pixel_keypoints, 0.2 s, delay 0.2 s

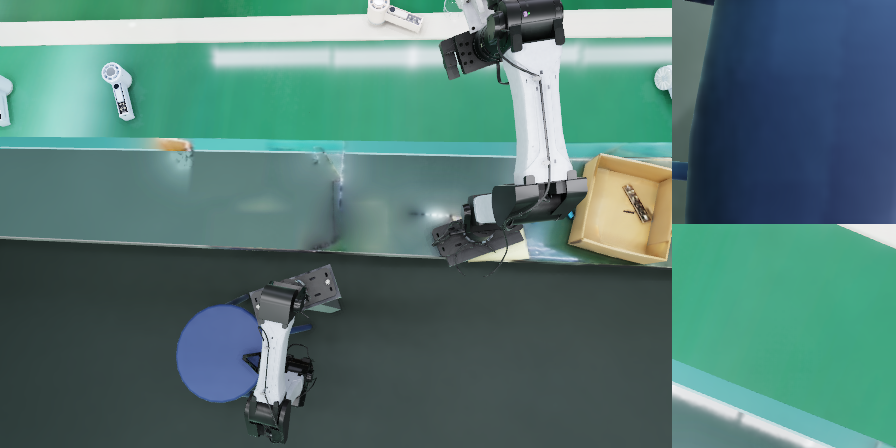R 253 -319 807, -3 -20 98, 94 -34 -4, 95. L -263 416 1350, -94 -14 31, -28 -21 -94, 72. Camera 1037, -12 -22 -97

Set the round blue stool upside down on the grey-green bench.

R659226500 L450714498409701501421700494
